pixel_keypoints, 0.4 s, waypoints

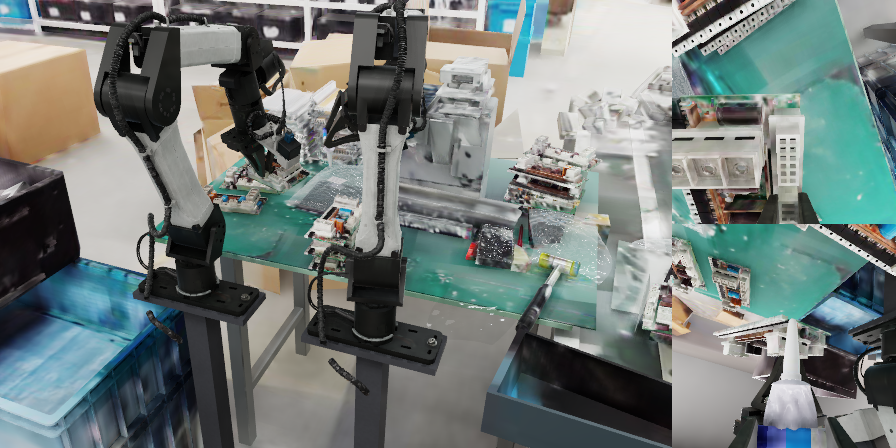R -9 -158 1116, -68 55 48, 2 68 -74, 37. L -134 -102 1161, 16 79 59, -69 51 -51, 10. Camera 638, 0 -87 -49

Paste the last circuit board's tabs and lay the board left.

R581357492538396508548431532 L393357541399446536405439535
